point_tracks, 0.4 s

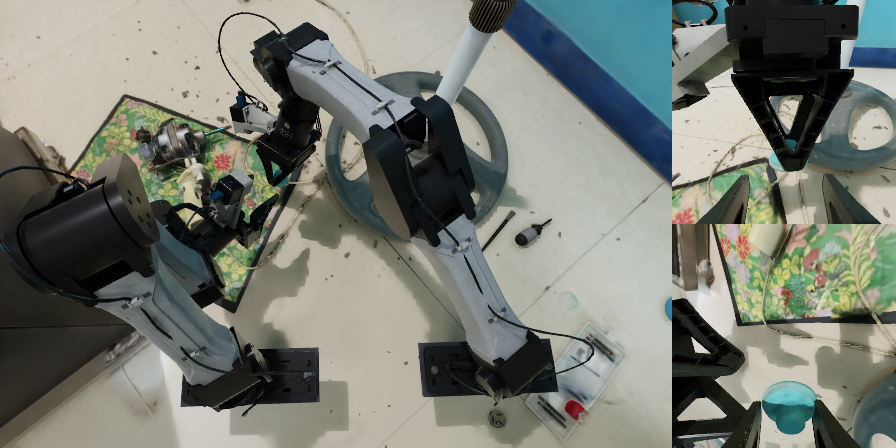R -100 -87 714, -32 61 72, 46 -57 68, 36. L -130 -59 698, 60 -66 44, 77 62 -13, 54. Camera 859, 2 -26 -96
0: (296.2, 120.9, 0.627)
1: (270.5, 182.6, 0.695)
2: (288.1, 167.4, 0.733)
10: (210.2, 237.0, 0.645)
11: (277.5, 203.4, 0.694)
12: (245.5, 177.3, 0.703)

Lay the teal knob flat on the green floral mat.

0: (296.2, 120.9, 0.627)
1: (272.2, 181.1, 0.698)
2: (286.6, 168.7, 0.730)
10: (219.5, 229.1, 0.655)
11: (284.7, 196.3, 0.706)
12: (252.5, 171.8, 0.717)
